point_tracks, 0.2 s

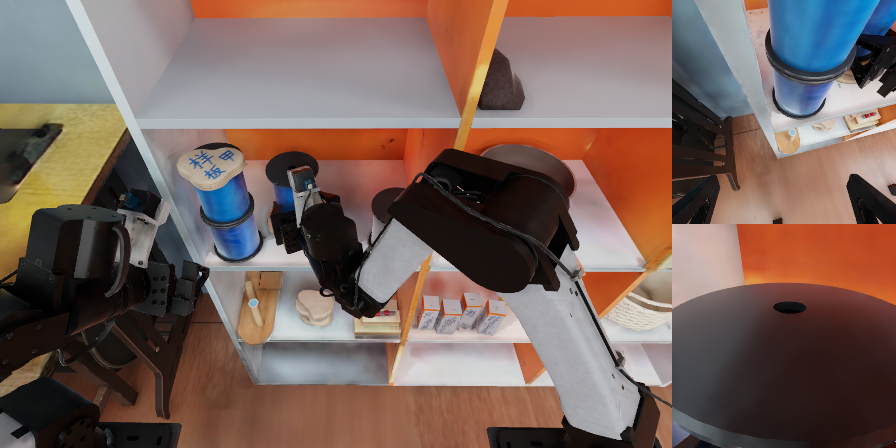R -70 -41 704, -38 -60 70, 92 -30 24, 75. L -236 63 564, 19 -11 98, 97 18 -17, 94. Camera 862, -1 -65 -76
0: (320.6, 243.7, 0.620)
1: (272.0, 209.1, 0.693)
2: (321.8, 194.2, 0.716)
10: (110.9, 290.4, 0.447)
11: (209.2, 275.5, 0.555)
12: (138.4, 259.9, 0.574)

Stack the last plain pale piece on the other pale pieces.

0: (322.0, 247.7, 0.630)
1: (282.7, 212.5, 0.709)
2: (313.5, 202.3, 0.724)
10: (108.3, 288.7, 0.441)
11: (209.2, 272.9, 0.547)
12: (137.7, 256.7, 0.568)
